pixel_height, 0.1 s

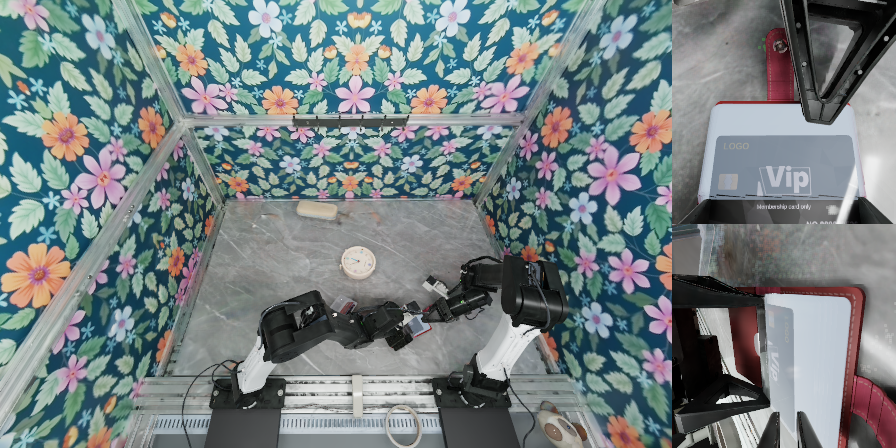R 286 878 308, -80 58 -18, 54 81 22, 12. L 214 894 299, 70 64 32, 41 1 -91, 84. Camera 911, 0 78 62, 100 0 0

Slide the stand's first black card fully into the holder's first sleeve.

R426321020501498498499 L403323021498500502479
